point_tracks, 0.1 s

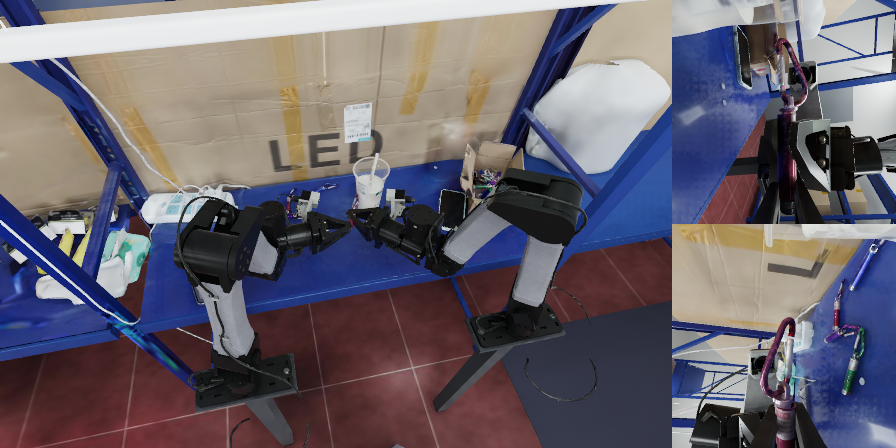R 41 -22 883, -82 -40 42, 16 53 83, 12. L 23 8 863, 96 -17 22, 11 -49 -86, 12. Camera 815, -1 -62 -79
0: (396.5, 235.1, 0.833)
1: (351.9, 211.2, 0.870)
2: (353.5, 218.5, 0.897)
10: (295.8, 236.6, 0.837)
11: (346.4, 224.3, 0.850)
12: (344.7, 230.7, 0.877)

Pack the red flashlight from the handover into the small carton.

0: (396.7, 235.4, 0.833)
1: (352.4, 213.1, 0.875)
2: (353.4, 217.6, 0.892)
10: (295.8, 236.6, 0.837)
11: (347.0, 222.1, 0.841)
12: (344.2, 232.7, 0.886)
